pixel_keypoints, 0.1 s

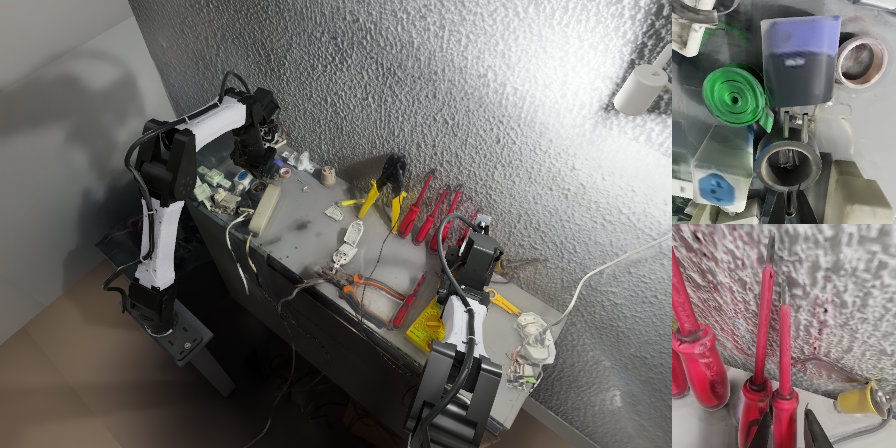R 302 61 1015, 31 -33 89, 94 26 -23, 18. L -205 -130 1183, 1 53 85, 94 28 -19, 5. Camera 986, 0 -54 -84

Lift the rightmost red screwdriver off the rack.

R634562505629525503643530504 L417395523427442520421440518
